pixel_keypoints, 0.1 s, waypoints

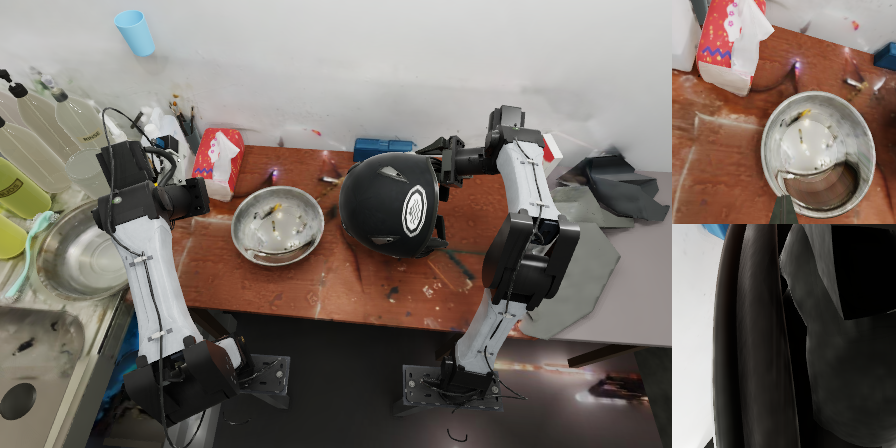R 189 -133 845, -82 -3 57, -7 100 -5, 52. L -268 -57 750, 15 -19 97, 97 -17 -18, 0. Camera 890, 0 -50 -87

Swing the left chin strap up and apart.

R641398461583386449581412455 L331469500371456500362459500
